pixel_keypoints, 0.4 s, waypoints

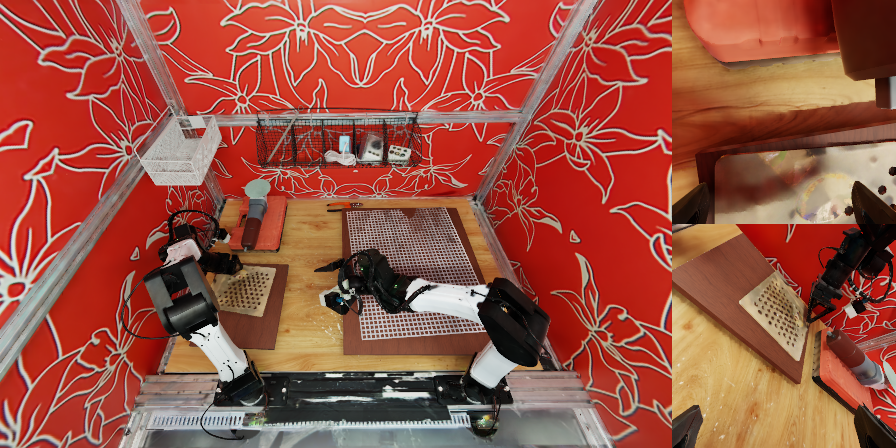R -39 182 785, -91 14 40, -19 -98 -8, 94. L -378 149 951, 21 30 93, 97 2 -23, 89. Camera 872, -1 -65 -76

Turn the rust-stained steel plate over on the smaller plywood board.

R525589500490619499483567500 L371555503408565502378562504
